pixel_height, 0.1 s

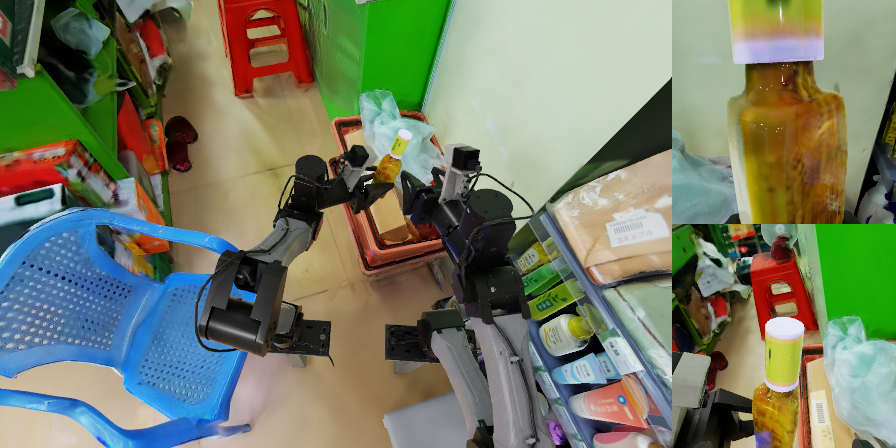R 159 549 390, -31 20 93, 94 22 26, 63. L 108 659 458, 93 9 36, 37 -6 -93, 42. Camera 881, 0 88 47, 100 -1 0

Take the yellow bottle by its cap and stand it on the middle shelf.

R413160330497498503499 L385175236505500498458
